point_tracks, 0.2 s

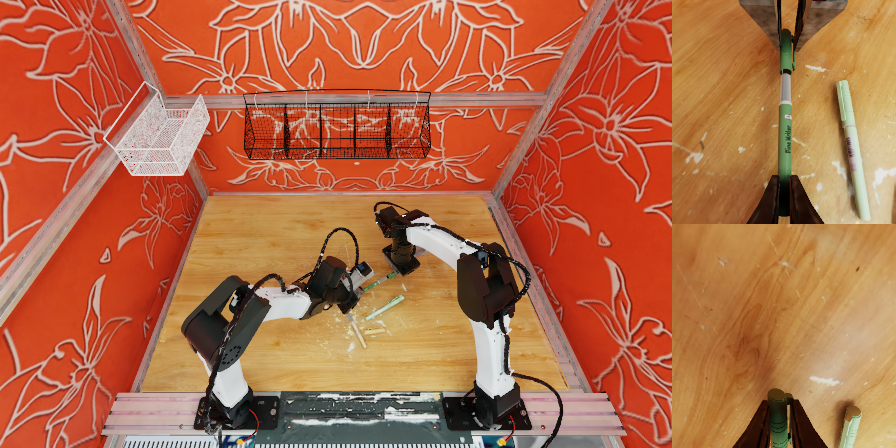R 196 147 965, 9 59 80, 51 67 -55, 16. L 70 201 917, 66 12 74, 51 65 -56, 9. Camera 877, -1 -64 -77
0: (401.8, 250.9, 0.868)
1: (395.2, 266.6, 0.974)
2: (402.3, 275.2, 0.955)
10: (332.9, 293.3, 0.828)
11: (362.4, 295.3, 0.909)
12: (357.0, 287.8, 0.925)

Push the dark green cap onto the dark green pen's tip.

0: (394.6, 255.0, 0.859)
1: (390.0, 272.6, 0.961)
2: (393.9, 277.5, 0.950)
10: (333.0, 293.8, 0.827)
11: (361.6, 294.2, 0.911)
12: (357.8, 289.0, 0.922)
